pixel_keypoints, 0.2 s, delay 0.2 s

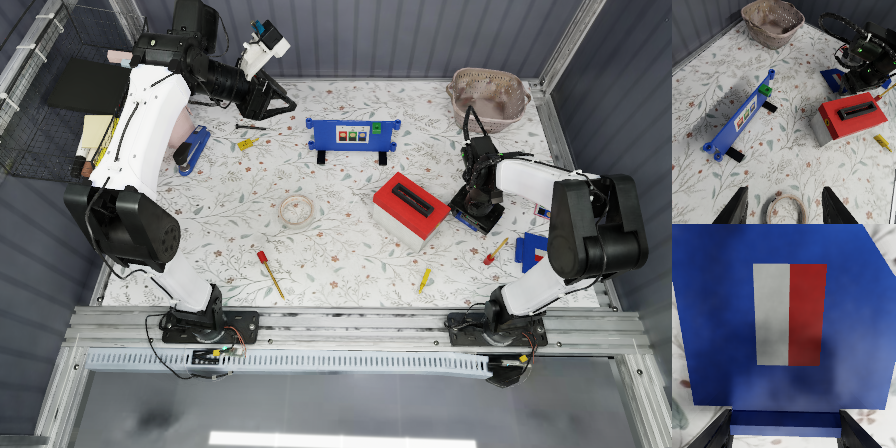R 319 -8 934, 8 38 92, 75 59 -31, 60. L -97 -233 725, 76 3 64, 45 69 -57, 44. Camera 840, -1 -47 -88

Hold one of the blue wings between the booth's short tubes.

R652444450630475449644489462 L422340659484357598475347614
